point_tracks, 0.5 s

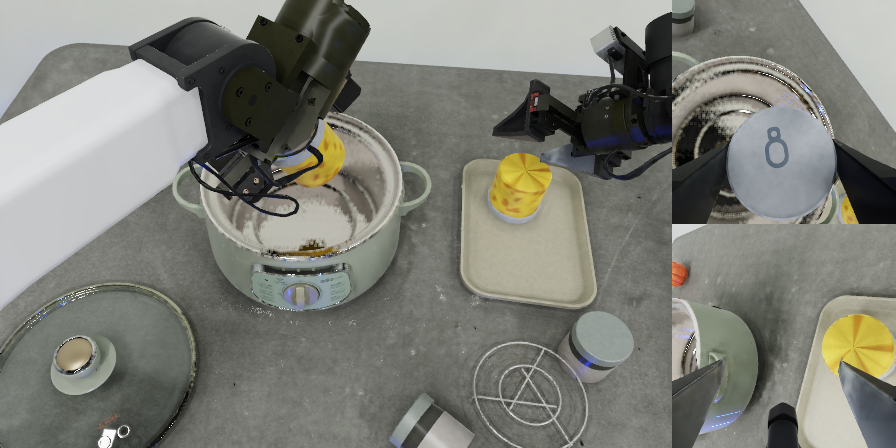R 225 -94 636, -57 6 82, 80 26 54, 88. L -48 -95 554, -4 -10 99, 69 -72 -4, 74. Camera 605, 0 -60 -80
0: (628.2, 122.7, 0.538)
1: (496.4, 128.4, 0.607)
2: (552.0, 159.7, 0.665)
10: (282.8, 121.5, 0.435)
11: (320.7, 98.6, 0.552)
12: (257.9, 164.8, 0.556)

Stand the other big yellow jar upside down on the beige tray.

0: (641.9, 127.1, 0.524)
1: (503.7, 108.7, 0.552)
2: (529.5, 163.4, 0.633)
10: (301.1, 146.3, 0.417)
11: (350.7, 100.2, 0.517)
12: (323.7, 146.7, 0.538)
